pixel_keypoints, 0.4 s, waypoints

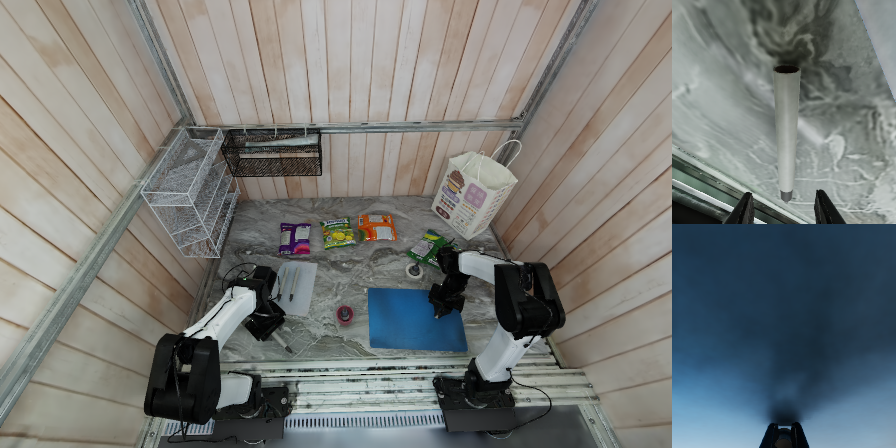R 336 296 902, -12 82 56, 86 37 -35, 9. L -191 330 836, 12 70 70, 67 -58 47, 36. Camera 905, -2 -64 -76

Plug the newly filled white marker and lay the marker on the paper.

R613596500595628505608637500 L426633500446649502430672498
